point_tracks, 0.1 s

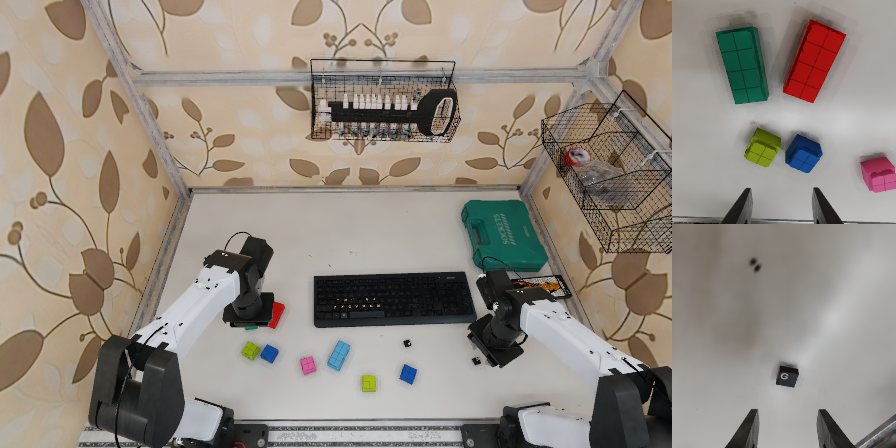R 342 301 846, 0 64 77, 49 67 -56, 36. L -186 228 842, -1 61 79, 100 -1 2, 36. Camera 905, -1 -63 -78
0: (501.1, 332.2, 0.754)
1: (474.8, 343.3, 0.862)
2: (491.9, 364.1, 0.831)
10: (245.8, 299.6, 0.747)
11: (267.6, 322.5, 0.843)
12: (243.2, 322.9, 0.842)

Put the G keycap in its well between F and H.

0: (499.7, 334.3, 0.757)
1: (474.5, 343.9, 0.867)
2: (489.9, 365.9, 0.834)
10: (241.7, 301.8, 0.749)
11: (264.2, 326.6, 0.841)
12: (240.3, 326.5, 0.841)
